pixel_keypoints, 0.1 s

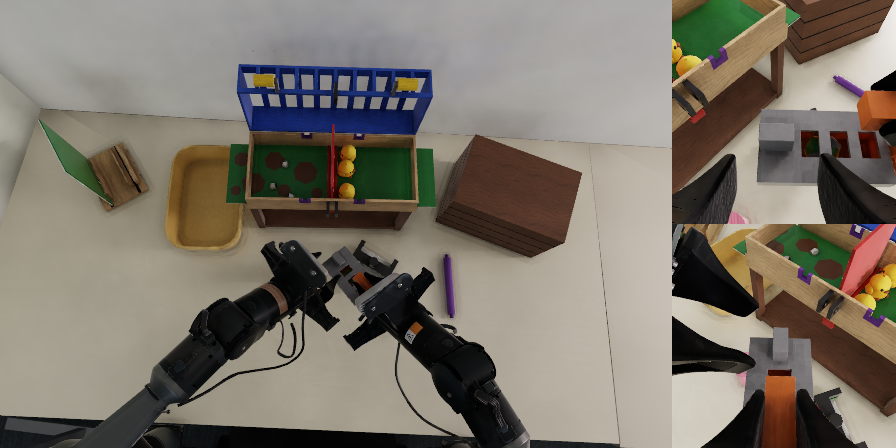R 45 98 725, -52 -40 75, 77 -60 21, 16. L -18 76 747, 54 -27 80, 65 74 -19, 43. Camera 1002, 3 -28 -96

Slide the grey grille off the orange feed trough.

R575653500523595502532583498 L451601504509581501483535501
